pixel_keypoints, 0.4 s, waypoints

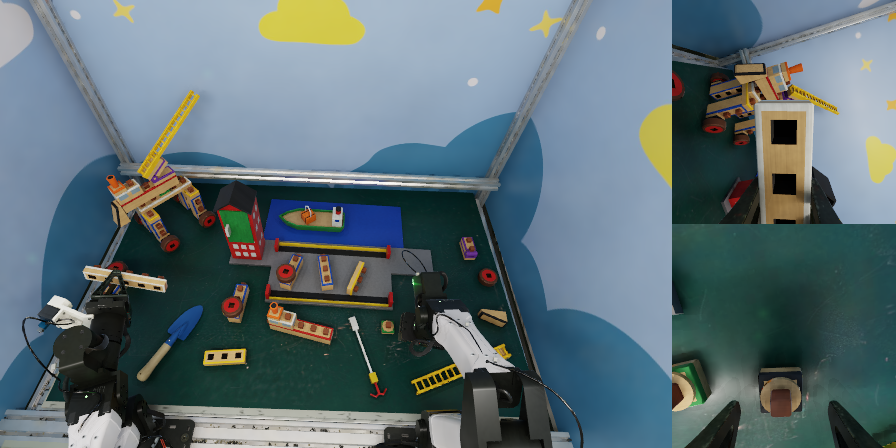R 207 279 901, 4 44 90, 98 16 -13, 61. L -464 117 764, -19 -79 58, 29 -61 -74, 31. Camera 901, 3 -62 -78

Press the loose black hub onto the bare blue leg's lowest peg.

R590653512573663509590668515 L272665500281579515283586485
